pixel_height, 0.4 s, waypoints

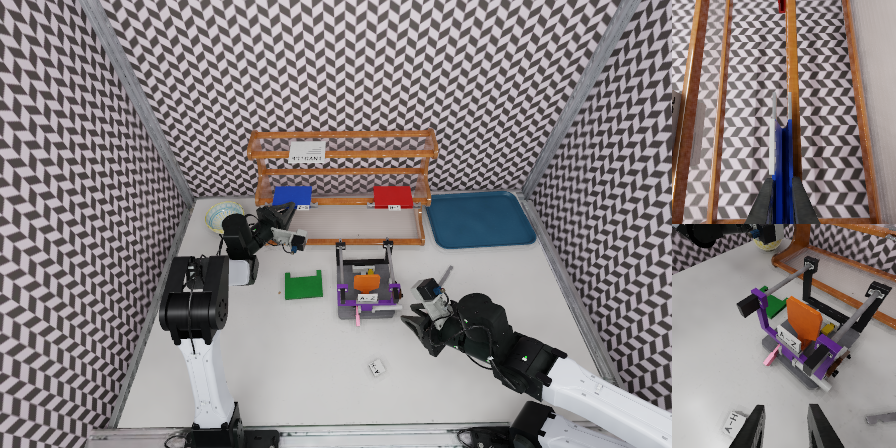R 145 711 329, -63 51 59, 70 6 71, 32. L -139 708 642, 63 0 78, -1 100 1, 14. Camera 875, -2 77 64, 100 2 0

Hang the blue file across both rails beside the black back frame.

R411315164500500500501 L291214178498500500486
